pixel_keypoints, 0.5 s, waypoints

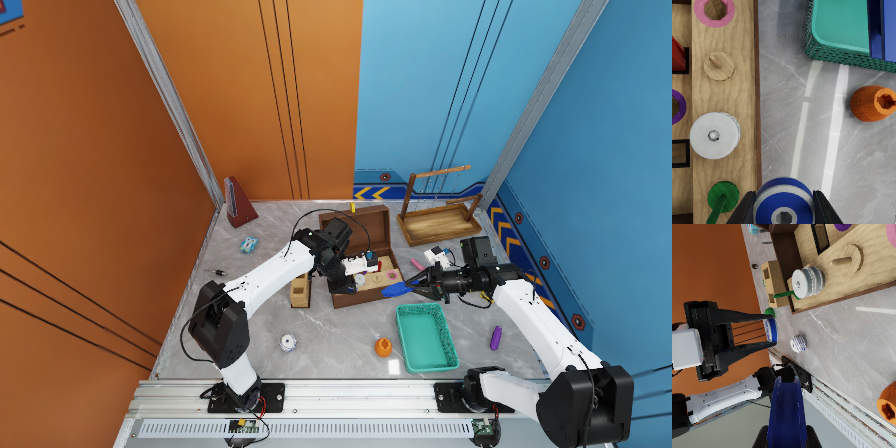R 201 166 741, -87 19 45, 44 70 56, 19. L 45 181 795, 49 59 64, 17 66 -73, 33. Camera 879, -1 -65 -76

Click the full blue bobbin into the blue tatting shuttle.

R621585500573588507575595493 L505577491535611475535602447
